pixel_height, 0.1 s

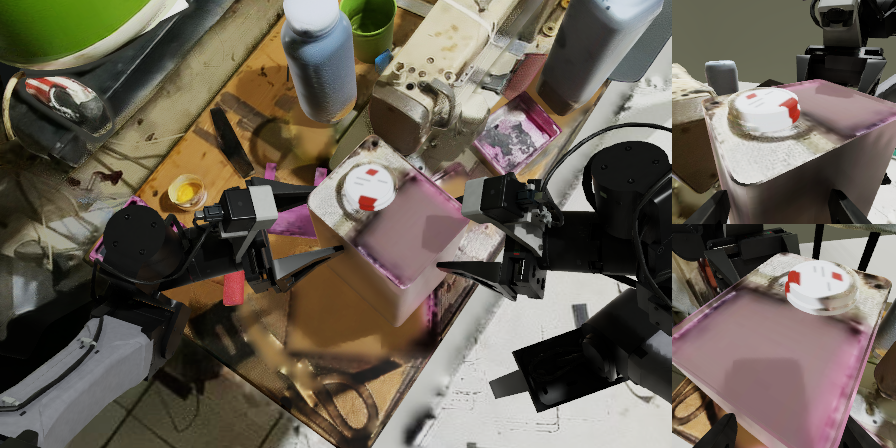R 81 643 187, -89 42 19, 21 2 98, 63. L -54 648 206, 97 2 25, 25 0 -97, 64. Camera 853, -6 95 30, 100 6 0

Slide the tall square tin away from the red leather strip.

R445220240509509513497 L341211213504517498498
